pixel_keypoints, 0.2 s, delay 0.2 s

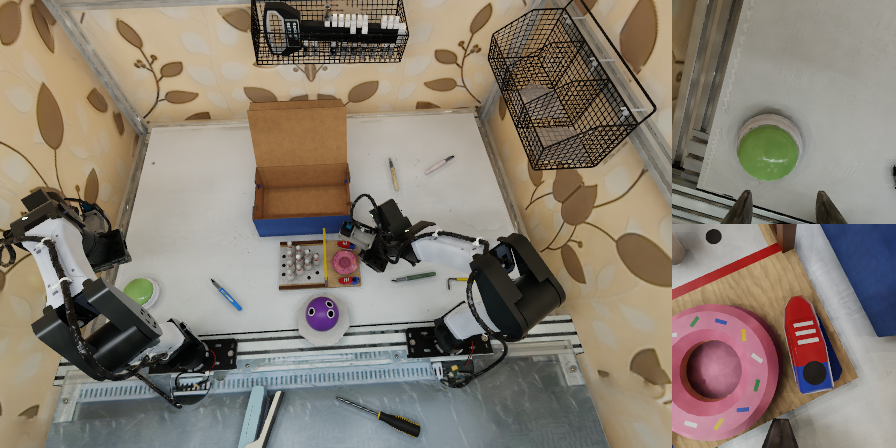R 71 83 942, -45 24 86, 39 -81 44, 0. L -500 85 806, -6 33 94, 92 -35 18, 38. Camera 889, -1 -48 -88

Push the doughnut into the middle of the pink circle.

R548526499521543498524534498 L254533500299547501270562499
